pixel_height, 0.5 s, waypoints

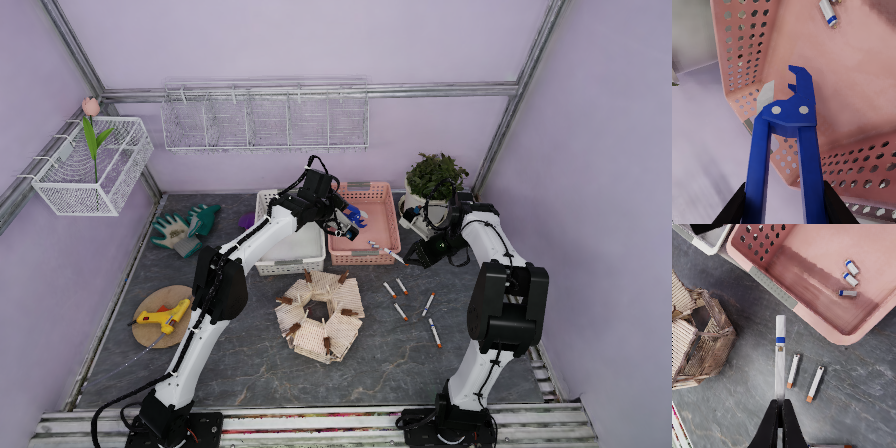R 185 744 500, -61 78 13, 66 40 64, 6. L 12 745 684, 47 65 59, -60 73 -32, 48. Camera 874, 0 77 64, 100 0 0

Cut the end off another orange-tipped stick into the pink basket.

R402236165483532508494 L341209128499501500499
